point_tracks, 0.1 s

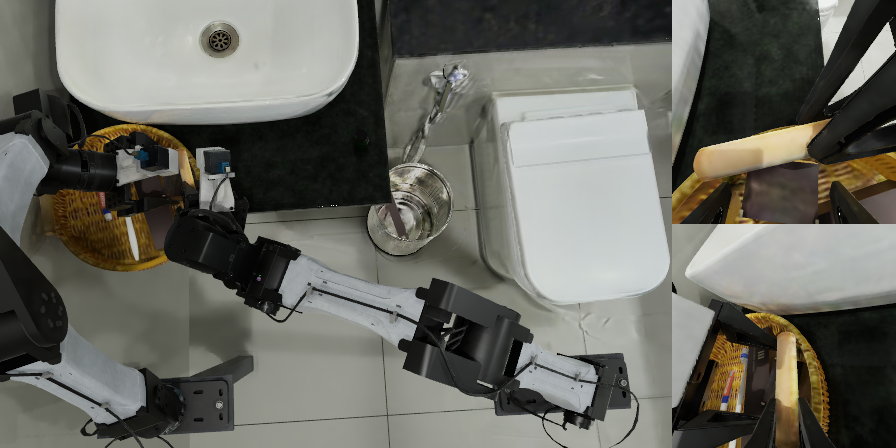R -219 -54 775, -52 -61 59, 82 -16 56, 17. L -264 -71 808, 67 3 74, 8 99 -11, 72. Camera 837, 0 -18 -98
0: (222.6, 238.1, 0.704)
1: (179.8, 189.9, 0.765)
2: (203.3, 186.9, 0.785)
10: (91.8, 171.4, 0.720)
11: (170.7, 208.0, 0.803)
12: (168.1, 151.1, 0.814)

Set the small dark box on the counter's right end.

0: (223.4, 239.1, 0.704)
1: (181.9, 191.2, 0.767)
2: (203.4, 188.5, 0.786)
10: (98.1, 174.4, 0.738)
11: (175.6, 210.6, 0.818)
12: (172.7, 155.2, 0.831)
